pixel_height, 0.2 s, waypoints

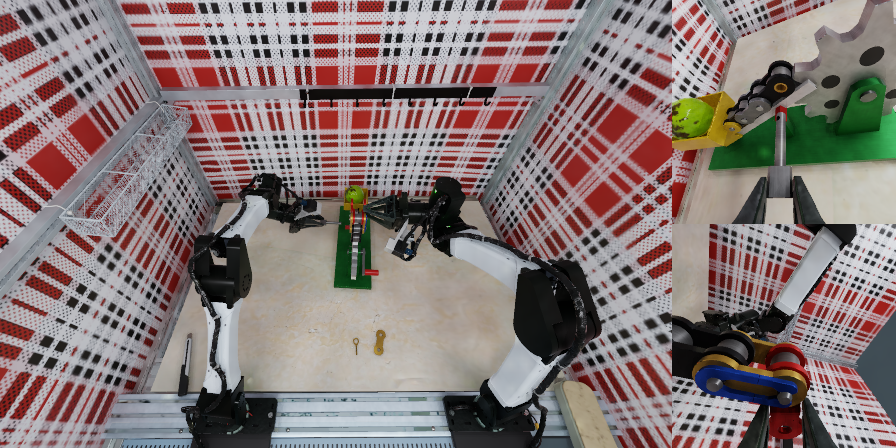R 76 490 447, -100 -1 5, 0 -96 -29, 22. L -61 646 549, 88 47 11, -6 32 -94, 18. Camera 806, -1 77 64, 100 1 0

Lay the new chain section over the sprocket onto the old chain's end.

R367215299497502499485 L320221161500500500485
